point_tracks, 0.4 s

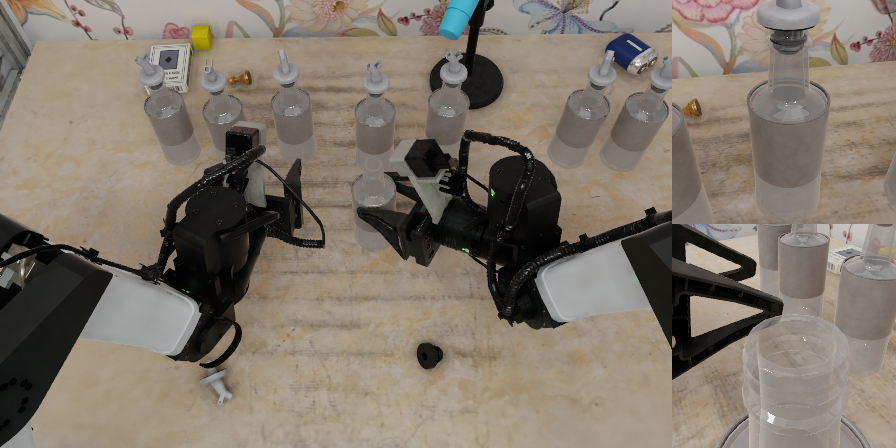R 50 -32 739, -83 -31 46, 51 -75 43, 52. L -83 -74 760, 21 -73 65, 98 15 -14, 68. Camera 705, -4 -52 -85
0: (470.6, 228.3, 0.684)
1: (362.9, 219.6, 0.724)
2: (391.9, 175.9, 0.755)
10: (238.7, 236.5, 0.682)
11: (303.4, 169.6, 0.754)
12: (235.0, 159.7, 0.767)

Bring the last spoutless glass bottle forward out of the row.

0: (467.1, 230.3, 0.688)
1: (362.8, 216.7, 0.728)
2: (383.5, 183.5, 0.751)
10: (238.6, 236.4, 0.682)
11: (303.8, 169.7, 0.754)
12: (234.6, 159.6, 0.767)
